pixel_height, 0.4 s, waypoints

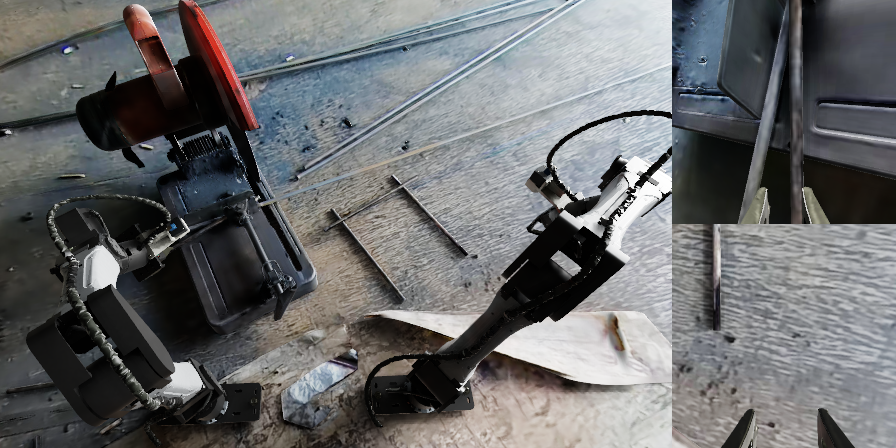R 439 714 429, -26 90 34, 82 2 57, 38. L -373 748 395, 20 77 61, 54 44 -72, 22. Camera 842, 0 86 52, 100 0 0

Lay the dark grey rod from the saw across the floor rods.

R539224128500500500500 L170249063499501499501
